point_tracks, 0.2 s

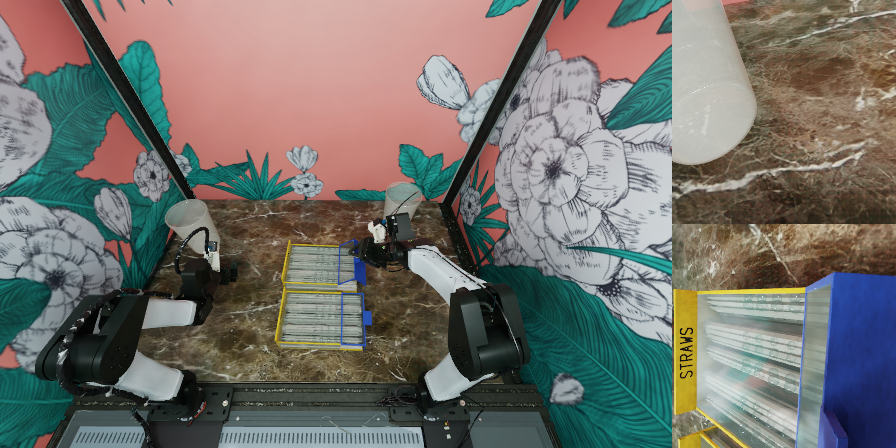R 64 98 790, -67 15 72, 70 46 55, 39. L -401 128 843, -19 -39 90, 97 6 23, 96. Camera 799, 1 -64 -77
0: (387.2, 251.9, 0.703)
1: (350.1, 251.0, 0.774)
2: (362.1, 258.1, 0.806)
10: (208.7, 283.2, 0.735)
11: (236.3, 262.1, 0.857)
12: (199.4, 261.3, 0.829)

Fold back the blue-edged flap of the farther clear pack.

0: (372.8, 244.6, 0.668)
1: (343.2, 249.1, 0.761)
2: (357.8, 254.2, 0.780)
10: (208.7, 283.2, 0.735)
11: (236.4, 262.1, 0.857)
12: (199.3, 261.3, 0.829)
